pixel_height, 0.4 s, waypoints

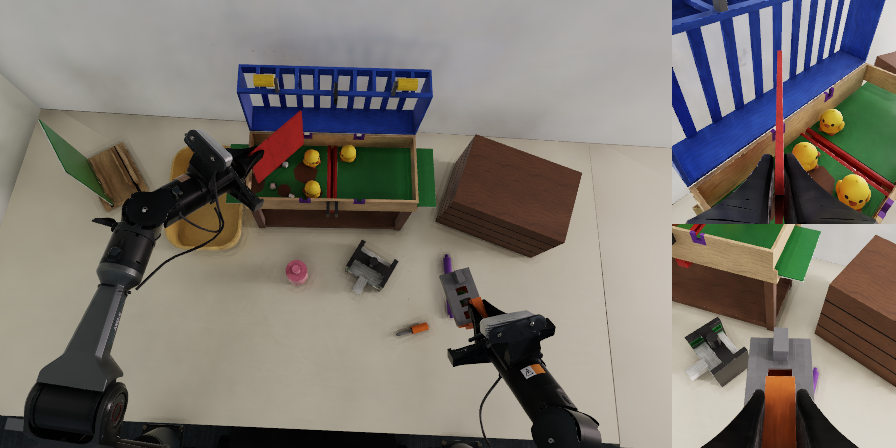R 258 727 66, -21 64 74, 96 0 28, 16. L -113 711 329, 64 40 65, 71 1 -71, 4. Camera 1002, 3 96 28, 100 -3 0

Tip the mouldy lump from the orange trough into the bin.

R479310275500500500484 L270165284498500500496
